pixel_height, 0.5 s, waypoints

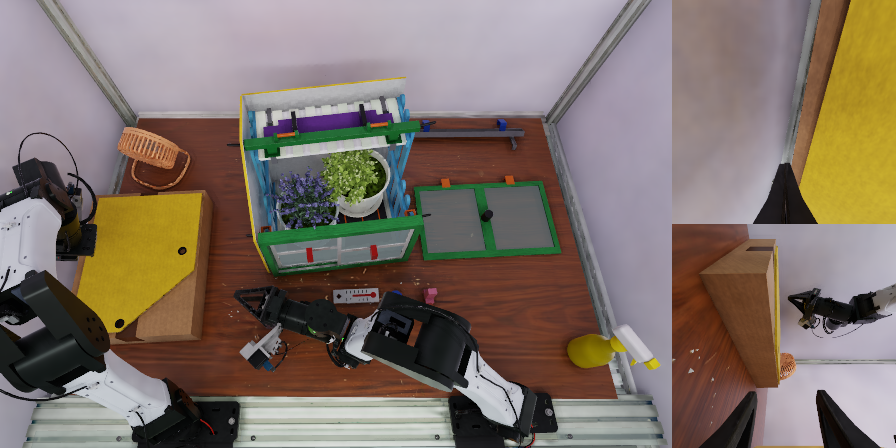R -191 789 205, -95 -1 31, 1 -100 -1, 51. L -547 760 287, -43 90 -6, 89 44 12, 0. Camera 875, -1 91 42, 100 1 0

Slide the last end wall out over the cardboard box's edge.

R243299086499501501501 L072257094503499502500
